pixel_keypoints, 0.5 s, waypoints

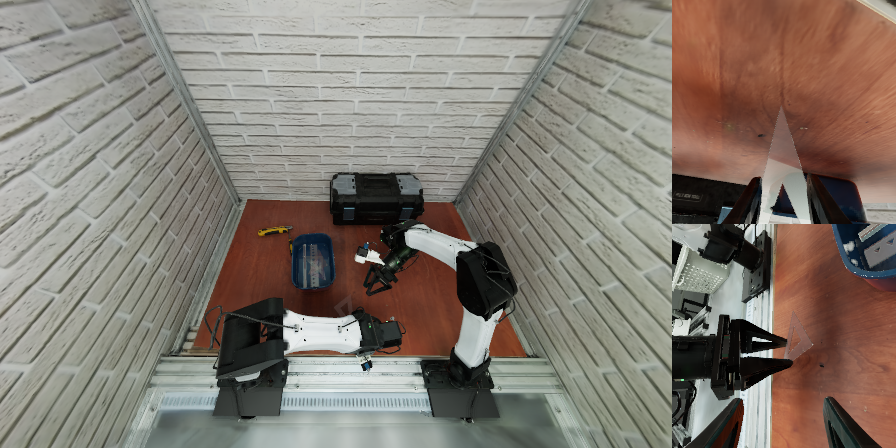R 107 208 687, -67 74 7, 0 -10 99, 56. L 45 323 694, -9 18 98, -93 33 -14, 35. Camera 799, 1 -63 -78

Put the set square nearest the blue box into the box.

R558556494535605485531589501 L519680475509648489522644477
